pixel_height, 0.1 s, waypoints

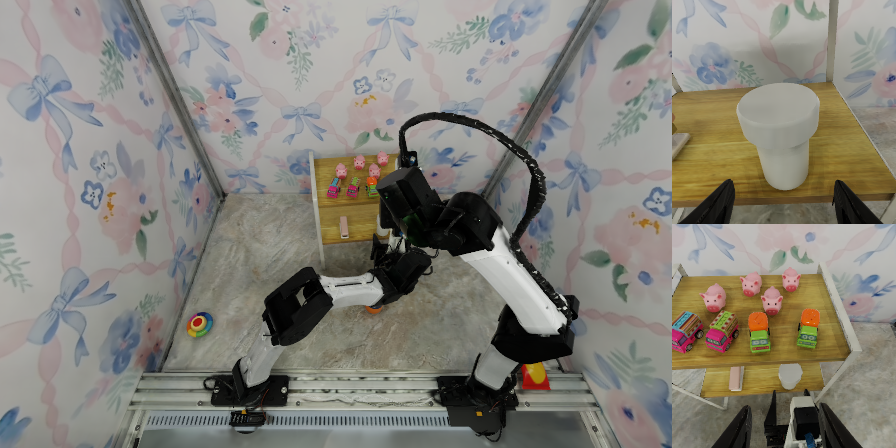R 135 457 439, -4 51 86, 100 -2 6, 45. L 153 692 508, -10 17 98, 99 6 9, 65. Camera 878, 0 78 63, 100 0 0

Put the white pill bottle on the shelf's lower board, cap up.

R396200421500500500501 L386253206501495503501
